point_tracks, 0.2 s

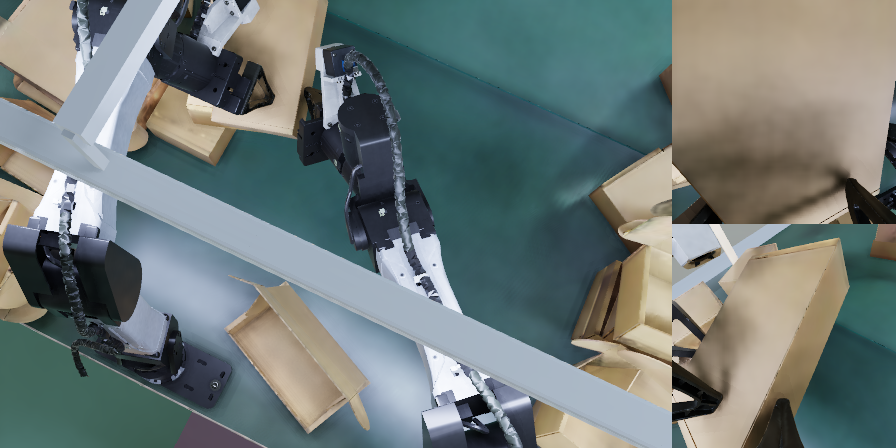R -32 -163 902, -44 -65 61, 90 -29 34, 0. L -120 -175 906, 49 9 87, 78 39 -48, 83. Camera 1063, 0 -24 -97
0: (354.0, 151.8, 0.828)
1: (303.7, 98.1, 0.898)
2: (317.9, 94.4, 0.905)
10: (178.4, 60.0, 0.802)
11: (272.0, 99.7, 0.881)
12: (214.0, 75.8, 0.931)

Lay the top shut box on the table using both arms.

0: (367.8, 181.7, 0.837)
1: (325.0, 122.3, 0.909)
2: (339.5, 120.2, 0.916)
10: (197.3, 82.4, 0.794)
11: (289.4, 125.4, 0.871)
12: (234.4, 94.2, 0.922)
